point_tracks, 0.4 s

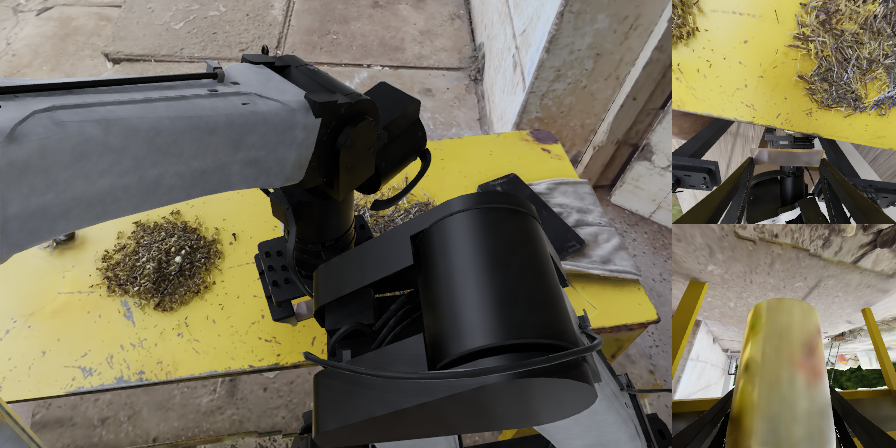R 16 222 655, -24 -10 97, -94 27 -21, 83. L -11 81 526, 1 62 79, 95 -26 19, 66. Camera 556, 0 -62 -79
0: (378.5, 448.7, 0.539)
1: (385.9, 386.3, 0.665)
2: (309.5, 413.6, 0.644)
10: (320.2, 232.6, 0.431)
11: (364.4, 292.1, 0.534)
12: (283.8, 316.9, 0.518)

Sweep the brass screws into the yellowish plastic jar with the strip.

0: (378.4, 448.9, 0.539)
1: (380.4, 388.5, 0.664)
2: (314.7, 412.3, 0.645)
10: (280.5, 151.1, 0.385)
11: (326.9, 225.2, 0.493)
12: (249.9, 243.5, 0.481)
